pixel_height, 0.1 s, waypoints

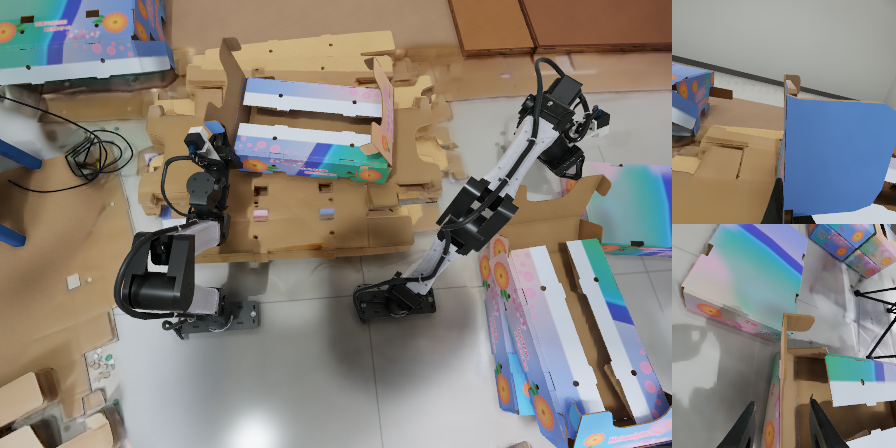R 554 742 423, 75 61 -25, 13 -51 -85, 36. L -253 772 537, 2 -15 99, 97 -25 -6, 3. Camera 1017, 3 93 36, 100 -3 0

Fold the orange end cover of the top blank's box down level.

R576178256500501501499 L221130245499499500497
